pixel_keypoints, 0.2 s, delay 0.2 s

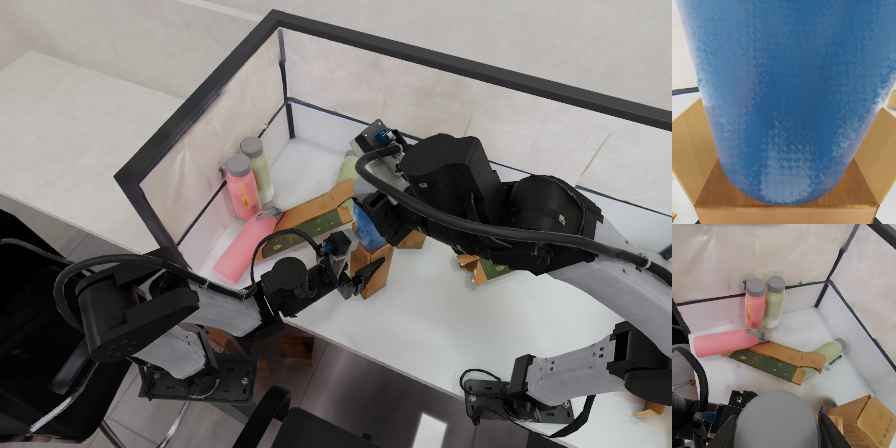R 49 -49 569, -51 -29 81, 72 -66 22, 43. L 62 50 775, 82 -47 33, 58 69 -44, 62. Camera 845, 0 -54 -84

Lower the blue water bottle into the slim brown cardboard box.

R607507484530484482556448479 L480588500544562501520518498
